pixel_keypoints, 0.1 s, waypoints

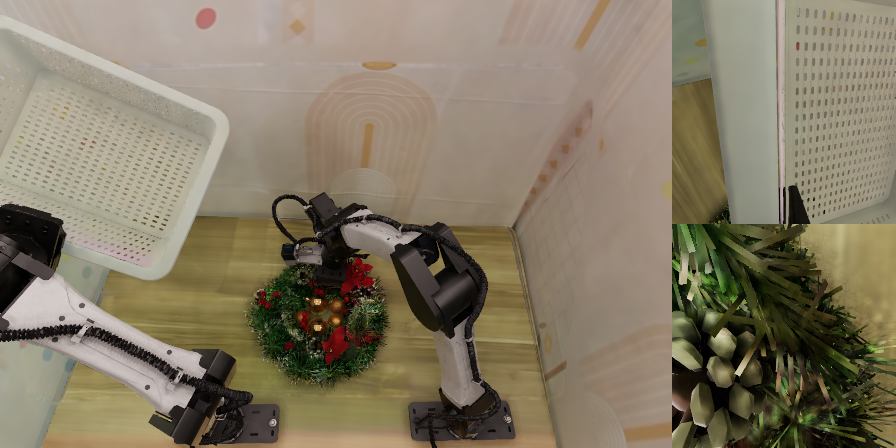R -28 121 977, -25 53 81, 8 -82 56, 59. L -395 3 568, -21 -36 91, 41 -88 -25, 2. Camera 909, -1 -55 -83

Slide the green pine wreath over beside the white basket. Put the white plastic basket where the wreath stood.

R485540501468587511479555500 L173560500219495502216511499
